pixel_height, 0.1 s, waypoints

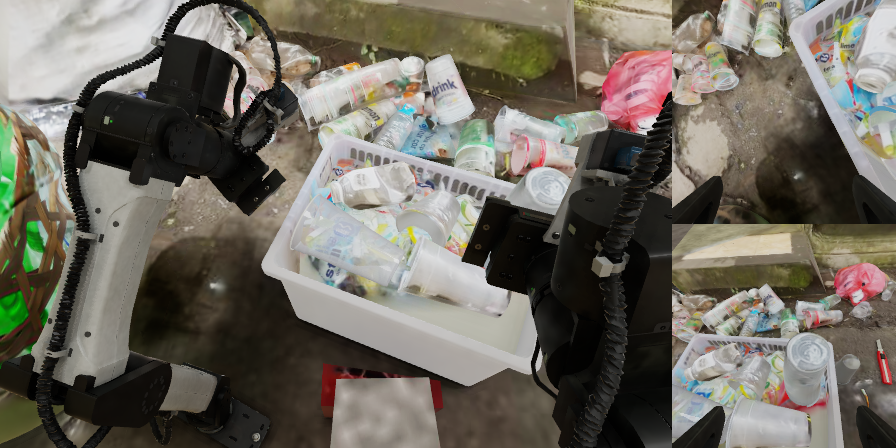R 197 363 215, 22 49 85, 96 5 -28, 93. L -126 485 380, 20 84 51, 66 27 -71, 93. Camera 832, -1 87 50, 100 1 0

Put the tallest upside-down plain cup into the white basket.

done
